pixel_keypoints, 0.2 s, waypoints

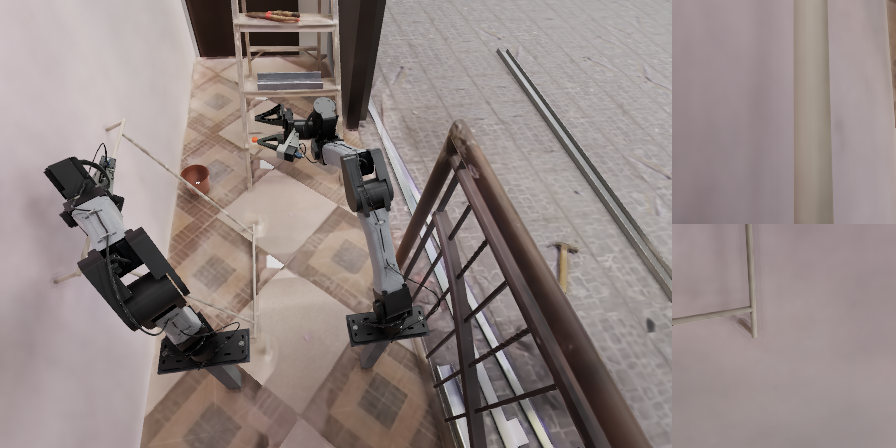R -210 -259 949, -98 7 -19, 12 -56 -82, 80. L -586 -47 839, -55 -6 83, 81 22 55, 20. Camera 1303, 7 -56 -82

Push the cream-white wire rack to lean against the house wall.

R468360499426382504424337496 L263476505271479501255474505
